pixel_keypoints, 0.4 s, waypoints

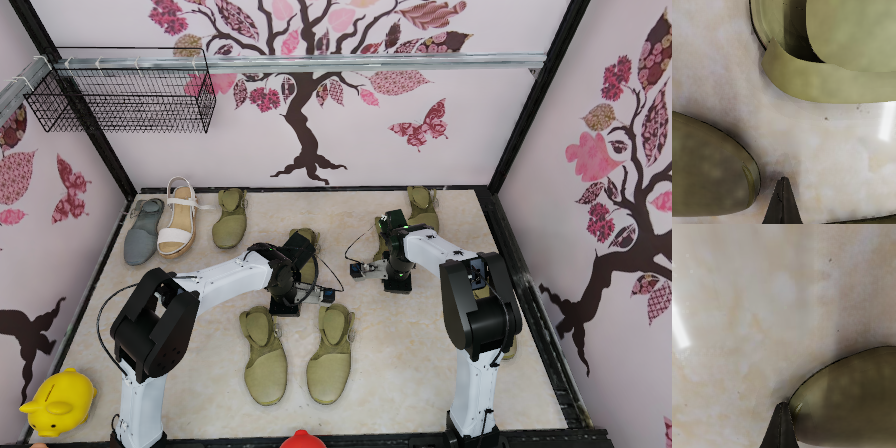R 143 156 995, -5 52 85, 4 -85 52, 0. L -107 202 952, 10 52 85, -4 86 -51, 0. Camera 884, 1 -64 -77

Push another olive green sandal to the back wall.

R565561501557597500556586500 L447594505457628503458616504
